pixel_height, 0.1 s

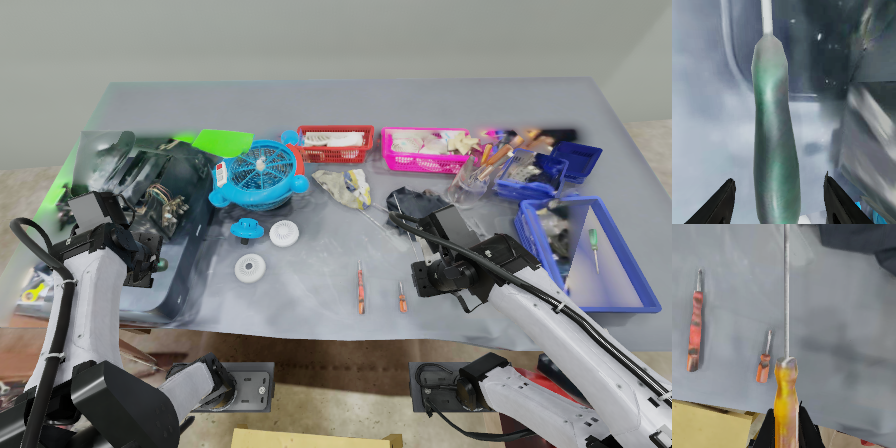R 183 619 211, -6 97 24, 98 1 19, 14. L -411 605 246, -33 90 28, 8 -26 96, 58. Camera 747, -1 87 49, 100 1 0

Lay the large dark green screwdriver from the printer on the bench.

R394287097497518496487 L149265136498500499501
